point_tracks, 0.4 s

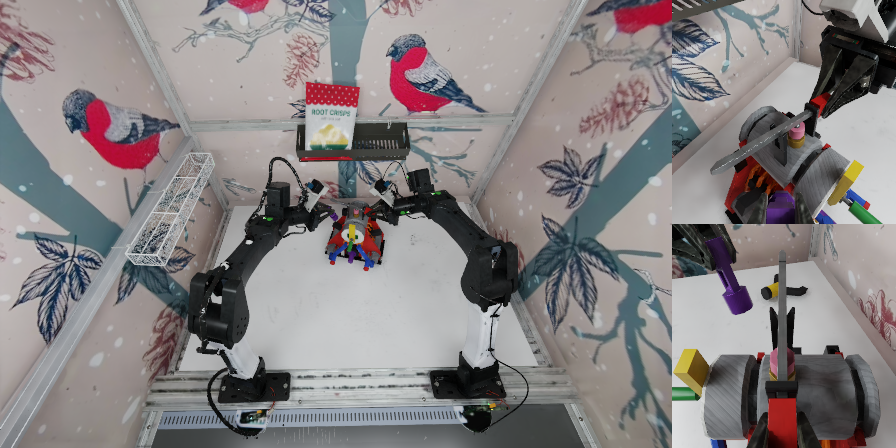R 116 -39 880, -86 15 49, 23 -74 63, 14. L -22 -45 836, 81 -15 56, 51 65 -56, 14. Camera 897, -2 -64 -77
0: (405.6, 206.0, 0.821)
1: (369.7, 216.1, 0.869)
2: (371.2, 208.9, 0.890)
10: (295.4, 215.0, 0.769)
11: (331.7, 213.3, 0.827)
12: (326.5, 206.8, 0.846)

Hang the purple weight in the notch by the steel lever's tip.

0: (404.9, 202.3, 0.809)
1: (371.0, 213.9, 0.871)
2: (371.9, 209.5, 0.884)
10: (295.4, 215.1, 0.769)
11: (330.6, 212.0, 0.831)
12: (327.6, 208.1, 0.842)
